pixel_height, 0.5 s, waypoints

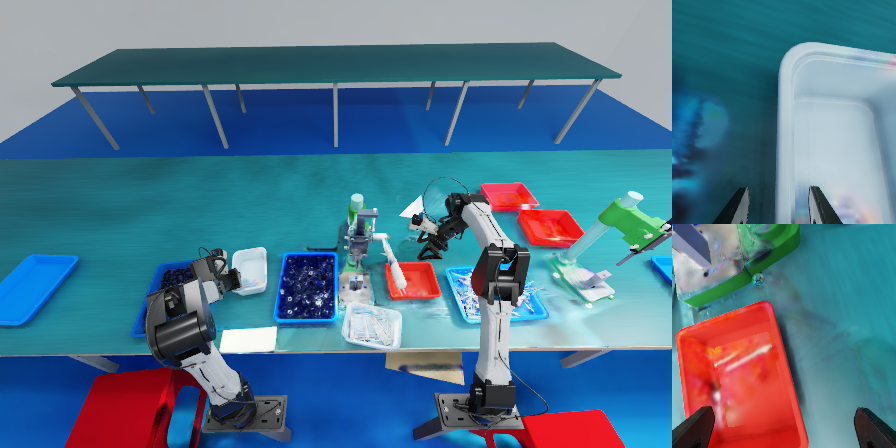R 291 750 568, -59 81 -1, 24 19 95, 92. L -383 835 510, -1 72 69, 96 -18 20, 39. Camera 876, -1 74 68, 100 1 0

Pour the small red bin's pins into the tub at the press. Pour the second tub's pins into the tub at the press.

R421248126500500500501 L221269117500493504541
